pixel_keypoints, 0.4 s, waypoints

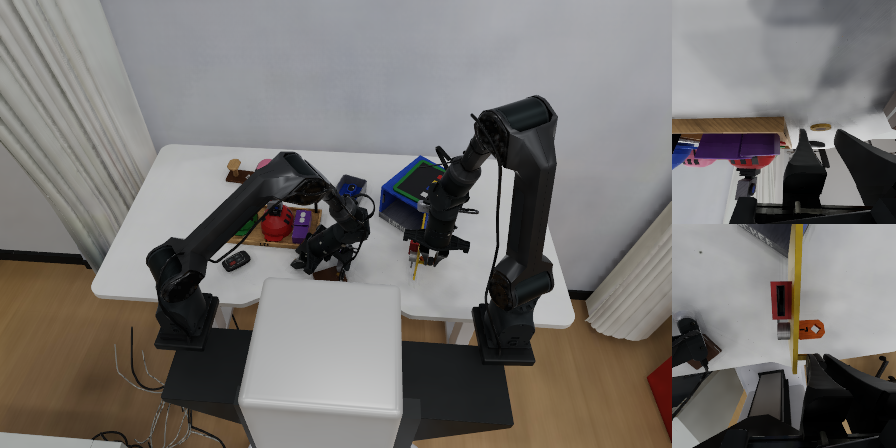R 223 84 1096, -1 66 75, 97 20 -16, 14. L -97 90 1216, -66 39 64, -20 73 -65, 40. Camera 983, 0 -67 -74

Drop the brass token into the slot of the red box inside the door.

R603503500589551499601555501 L493527502461562506465543497
